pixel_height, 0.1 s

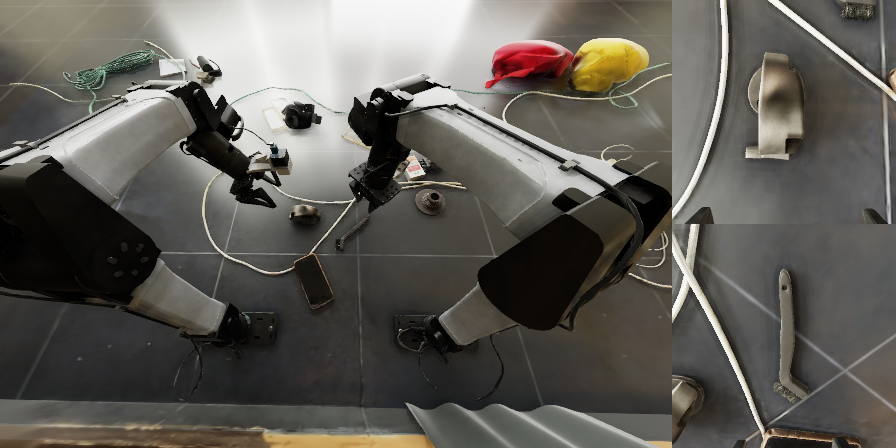R 71 417 231, -11 99 -11, 67 -1 -74, 40. L -166 417 263, 49 86 -12, -4 -12 -99, 69. Camera 553, -1 92 39, 100 1 0

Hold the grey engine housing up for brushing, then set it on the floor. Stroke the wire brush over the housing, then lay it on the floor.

done
